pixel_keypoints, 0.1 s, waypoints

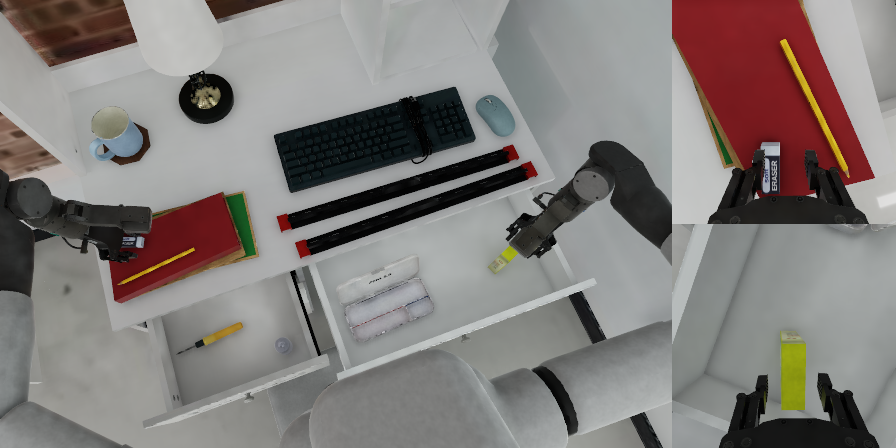R 402 45 1074, -22 50 84, -70 -68 22, 47. L -401 40 973, 29 29 91, -2 96 -29, 37. Camera 1028, 0 -31 -95

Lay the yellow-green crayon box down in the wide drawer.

R716489500698549499671513501 L250499512289545512293508511
